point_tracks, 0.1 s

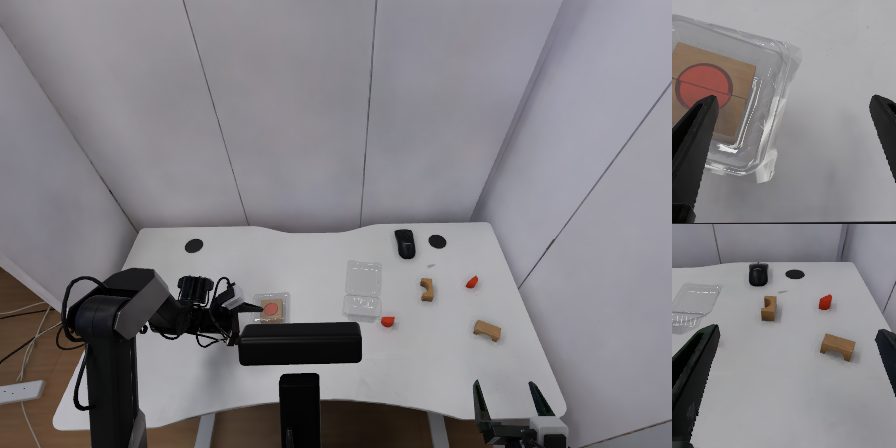R 300 292 605, 2 -70 72, 100 2 0, 92. L -191 252 865, 86 20 48, 30 56 -77, 88. Camera 891, 0 -66 -75
0: (532.6, 472.0, 0.519)
1: (474.0, 388.7, 0.605)
2: (537.5, 390.2, 0.605)
10: (211.5, 320.9, 0.808)
11: (263.4, 341.3, 0.823)
12: (257.7, 307.9, 0.907)

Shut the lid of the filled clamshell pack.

10: (212.3, 322.8, 0.812)
11: (263.9, 343.2, 0.827)
12: (258.0, 310.1, 0.912)
